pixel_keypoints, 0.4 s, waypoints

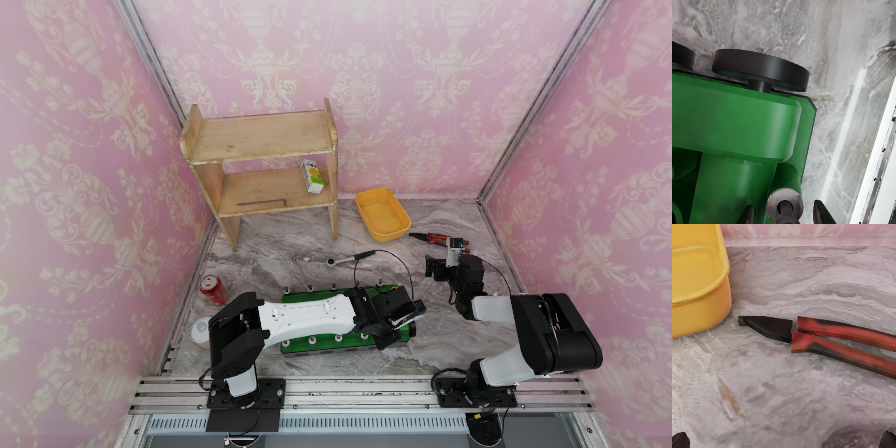R 355 114 934, -3 -42 91, 100 -1 3, 95. L 146 291 756, 40 47 79, 32 73 -60, 31. Camera 885, 0 -63 -77

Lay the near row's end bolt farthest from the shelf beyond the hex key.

L540641466553661483550650459
